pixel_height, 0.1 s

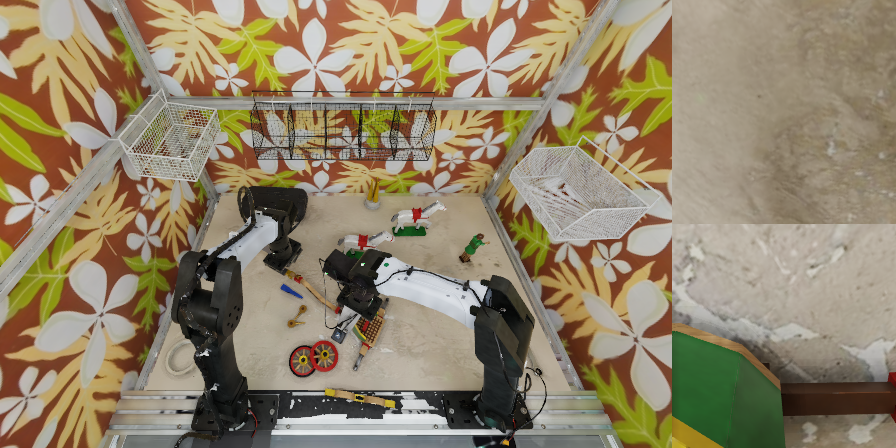R 56 725 268, -6 100 -1, -85 -5 52, 5. L -151 734 420, 3 100 5, 50 -6 86, 50. Camera 799, 0 78 63, 100 0 0

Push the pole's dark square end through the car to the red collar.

R356314070499500500495 L287272055494498503500
